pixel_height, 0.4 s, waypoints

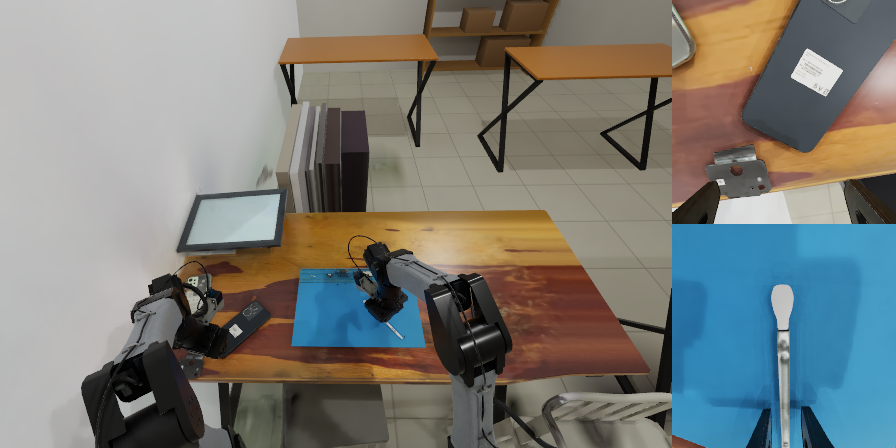R 110 806 414, 0 100 1, 77 0 64, 21. L -343 759 318, 2 99 13, 98 1 -22, 86. Camera 823, -2 72 69, 100 3 0

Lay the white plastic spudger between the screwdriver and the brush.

R384318013499500500501 L190357052489485501501
